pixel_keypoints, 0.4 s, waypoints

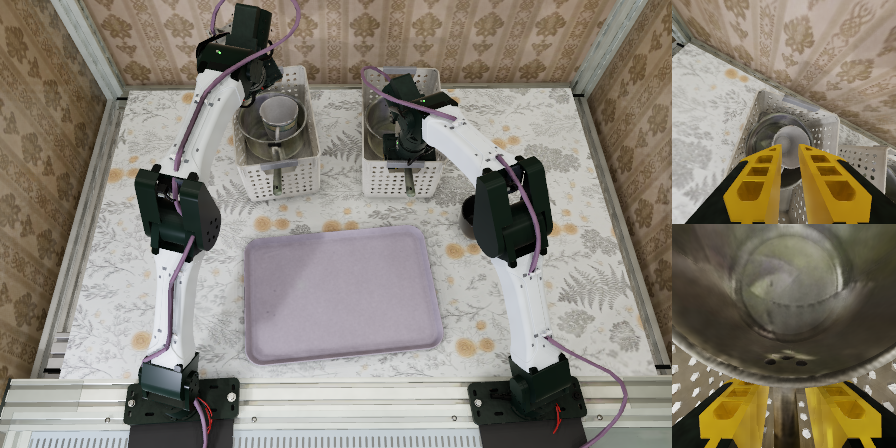R 144 -133 1098, -3 22 97, 100 -5 4, 33. L -163 -292 1012, -7 -22 97, 87 -49 -4, 16. Camera 956, 0 -48 -88

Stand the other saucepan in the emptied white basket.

R583347433556380441584379442 L413276500426277500412288500
